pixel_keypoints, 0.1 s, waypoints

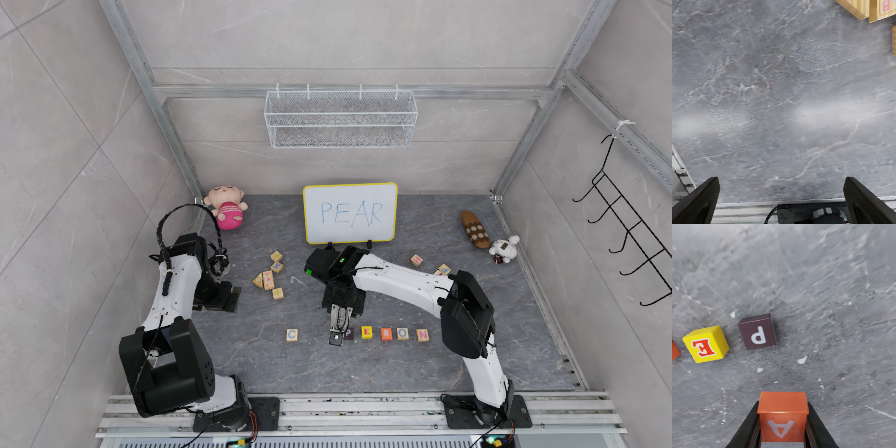R 18 238 846, -3 62 78, -98 -17 9, 28. L -312 220 821, -1 64 77, 100 6 -4, 93. Camera 884, 1 -63 -77

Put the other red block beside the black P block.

R497626506500655506494654502 L368592500405627500360622500
